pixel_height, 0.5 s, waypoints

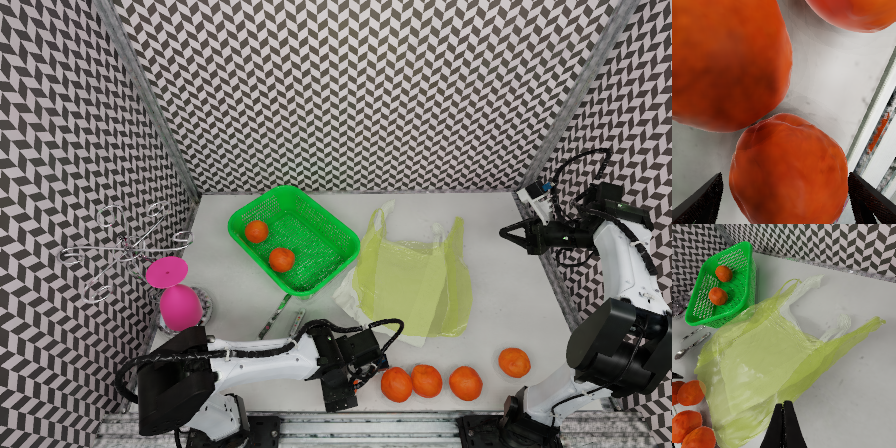R 383 644 486, -67 58 47, 72 35 60, 0. L -5 856 222, 10 99 7, 21 5 -98, 89. Camera 903, -1 78 63, 100 1 0

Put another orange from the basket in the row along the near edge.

R506233260500500500500 L316331129500474501501
